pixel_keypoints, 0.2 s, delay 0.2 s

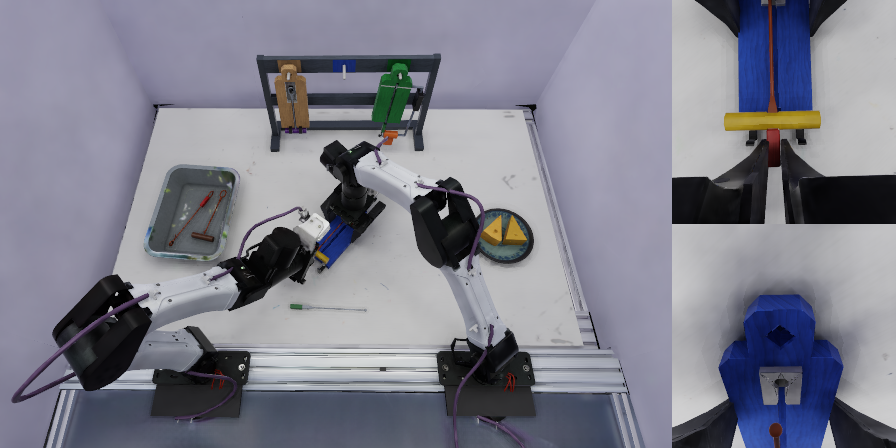R 19 10 1065, 1 46 89, 78 56 -29, 72. L -61 77 981, 49 -26 83, 78 55 -29, 10. Camera 966, -1 -46 -89

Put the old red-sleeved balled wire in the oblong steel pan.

R508470500499498494515515506 L442577500476553501471545498
